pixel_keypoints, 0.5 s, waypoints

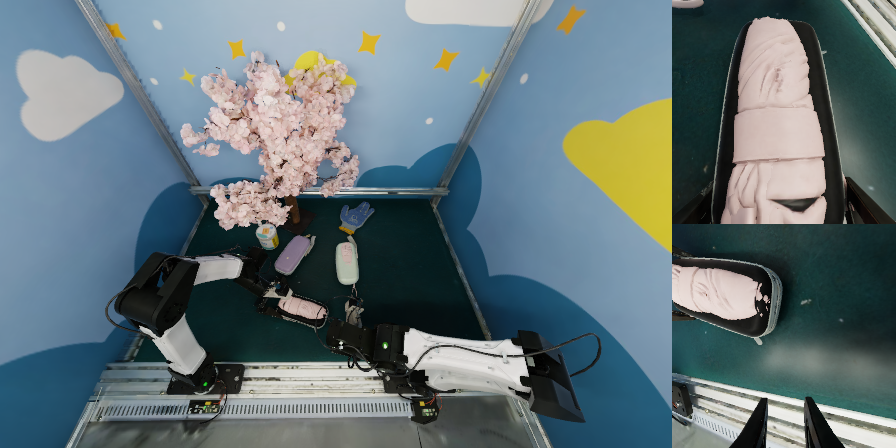R 4 338 649, -42 32 85, 88 37 30, 27. L -177 279 768, 69 63 36, -33 71 -62, 81. Camera 803, 2 -63 -78

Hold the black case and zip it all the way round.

R522680499493667498509673502 L422590503446628524454604488
